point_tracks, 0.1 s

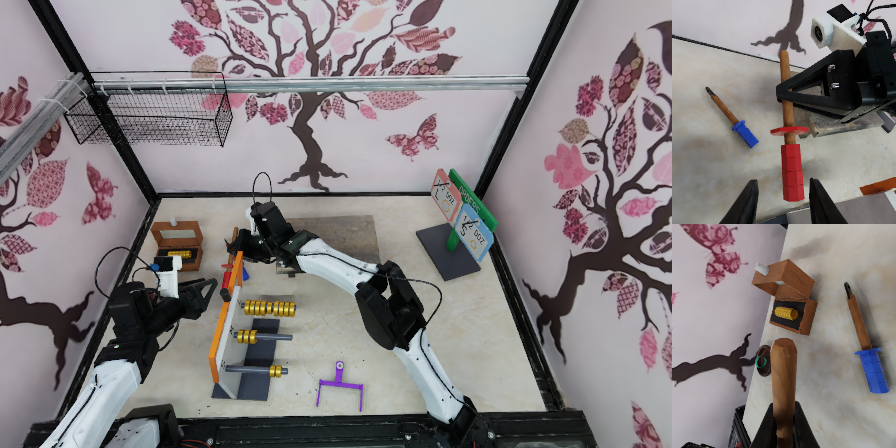R -266 66 892, -83 12 54, 55 31 78, 12. L -310 143 823, 45 -41 80, 86 -4 -51, 37. Camera 889, 0 -64 -77
0: (266.5, 245.6, 0.827)
1: (228.2, 247.8, 0.880)
2: (237.8, 250.9, 0.905)
10: (163.7, 315.1, 0.727)
11: (214.2, 284.6, 0.809)
12: (198.3, 283.5, 0.837)

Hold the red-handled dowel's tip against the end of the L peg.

0: (262.6, 240.4, 0.816)
1: (224.2, 240.4, 0.869)
2: (230.2, 242.2, 0.886)
10: (163.7, 315.1, 0.727)
11: (214.1, 284.5, 0.809)
12: (198.5, 283.5, 0.837)
